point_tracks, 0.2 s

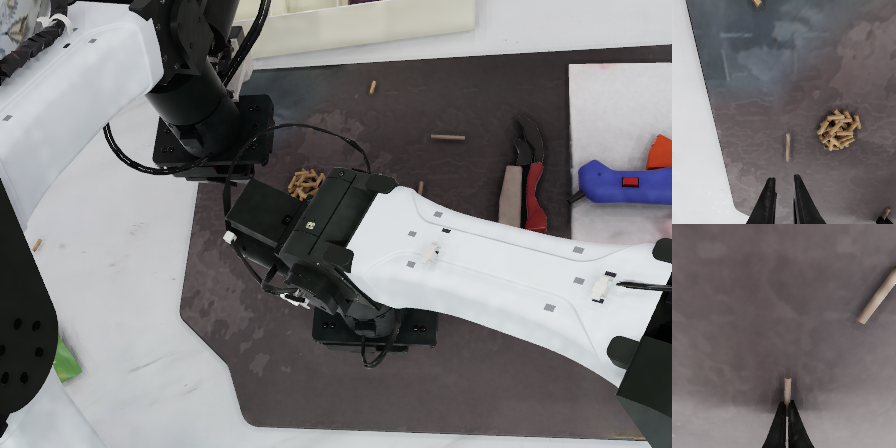R 49 100 726, 18 39 90, 98 1 -20, 4. L -94 -50 764, 19 38 90, 98 -1 -20, 13. Camera 719, -18 -39 -90
0: (370.5, 292.1, 0.617)
1: (375.9, 331.6, 0.728)
2: (401.7, 332.5, 0.723)
10: (197.0, 109.7, 0.655)
11: (256.2, 172.7, 0.761)
12: (224.1, 173.5, 0.767)

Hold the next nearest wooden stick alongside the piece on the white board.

0: (370.5, 292.1, 0.617)
1: (378.0, 331.7, 0.728)
2: (399.4, 332.4, 0.724)
10: (197.1, 109.7, 0.655)
11: (255.9, 172.8, 0.761)
12: (224.3, 173.5, 0.767)
